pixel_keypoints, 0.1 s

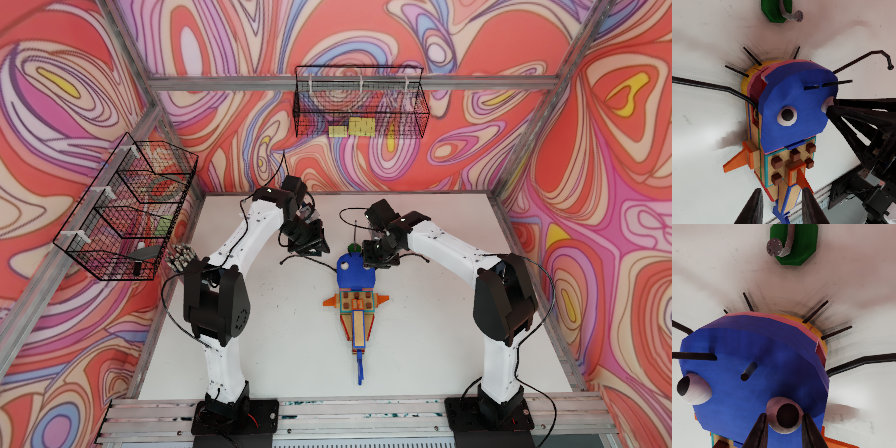R 97 117 916, -30 46 84, 95 12 27, 22. L -35 74 857, 54 52 66, 84 -38 -39, 25. Camera 891, 0 -63 -78

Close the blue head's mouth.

R550526523527561508538563504 L460507500495535498479545502
